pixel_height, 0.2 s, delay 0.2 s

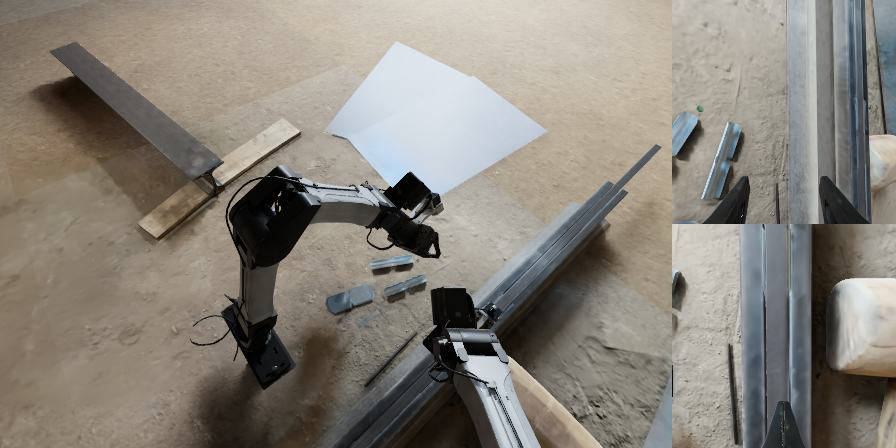R 249 735 183, 33 92 21, 63 -5 -77, 0. L 224 720 418, 66 75 -8, 53 -54 -65, 52. Camera 902, 0 82 57, 100 0 0

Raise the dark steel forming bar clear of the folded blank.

R452355145500500500532 L428250183500500500499
